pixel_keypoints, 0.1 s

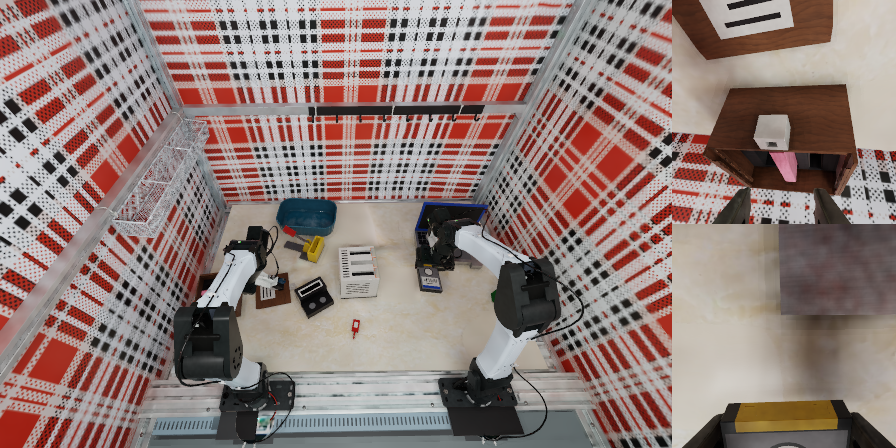R 315 146 942, -9 53 84, 99 12 3, 70. L -296 188 855, -46 47 75, -3 84 -54, 37. Camera 896, 0 -65 -76

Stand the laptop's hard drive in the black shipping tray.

R603532435573554435587558443 L434579463428600496434568485
